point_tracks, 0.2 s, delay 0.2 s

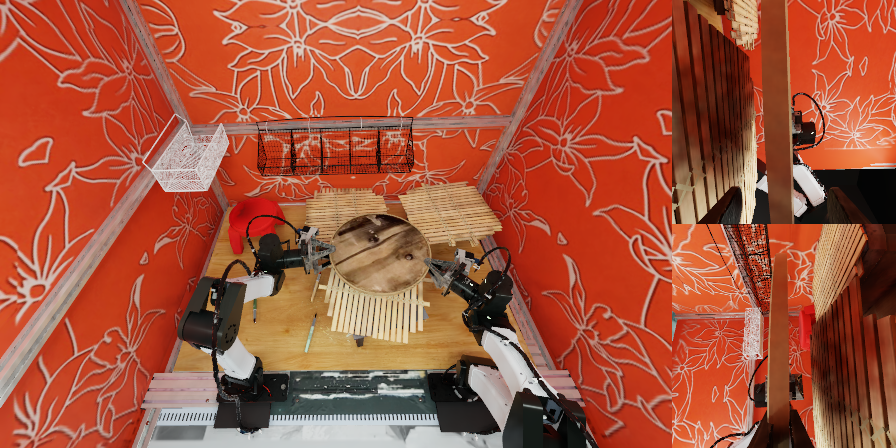R 268 114 791, -70 -51 50, 3 68 74, 9. L -11 92 823, 99 -10 3, -5 -65 -76, 55. Camera 909, -3 -66 -75
0: (466.8, 288.8, 0.732)
1: (429.1, 260.1, 0.781)
2: (426.9, 265.8, 0.802)
10: (292.7, 258.7, 0.819)
11: (331.6, 247.3, 0.794)
12: (333.0, 261.1, 0.851)

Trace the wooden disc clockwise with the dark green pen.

0: (467.0, 288.5, 0.729)
1: (428.8, 260.5, 0.779)
2: (427.3, 264.3, 0.794)
10: (277.5, 270.5, 0.807)
11: (315.4, 250.9, 0.804)
12: (317.1, 267.6, 0.863)
